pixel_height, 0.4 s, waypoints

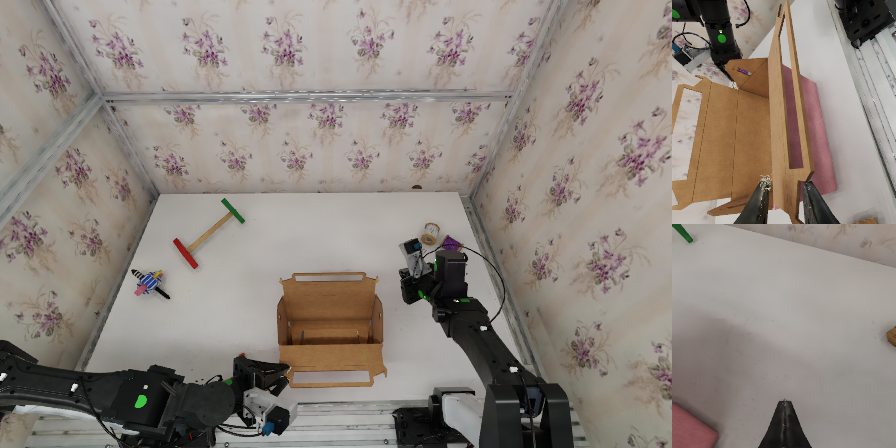R 178 748 466, -38 58 72, 89 1 46, 0. L -99 691 199, 74 48 47, -6 75 -66, 25. Camera 885, 1 76 65, 100 -1 0

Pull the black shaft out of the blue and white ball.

R403273137500500500500 L244359251487466496521
